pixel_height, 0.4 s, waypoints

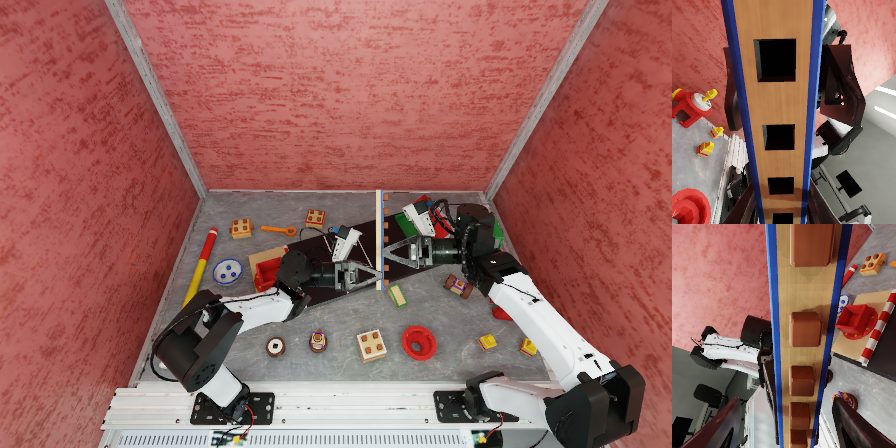R 122 563 374, -98 17 8, 19 82 55, 65. L 101 602 339, 98 -18 -10, -21 -81 -55, 31. Camera 886, 1 78 63, 100 -1 0

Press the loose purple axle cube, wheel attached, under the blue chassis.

R382250319500504499499 L378275284500500500469
